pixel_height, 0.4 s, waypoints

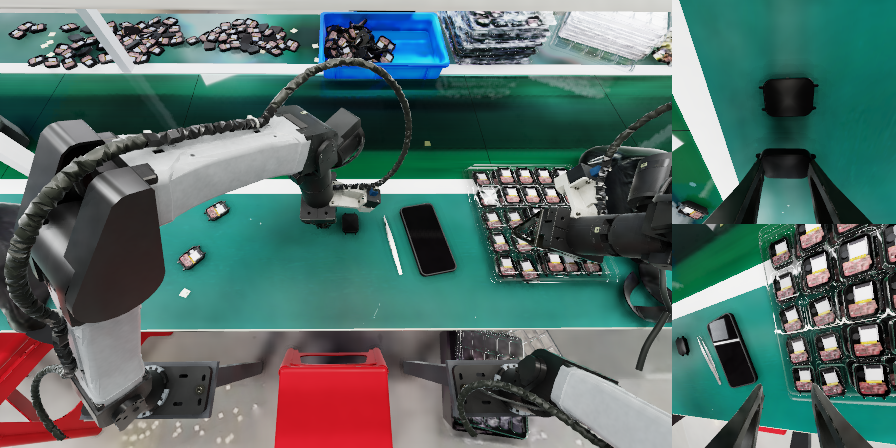R 356 459 193, -19 91 38, 95 27 -18, 47. L -23 523 265, 7 100 2, -2 2 -100, 44. Camera 562, 1 91 42, 100 -1 0

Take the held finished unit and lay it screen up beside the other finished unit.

R566247096468481477501 L318219033497497510456
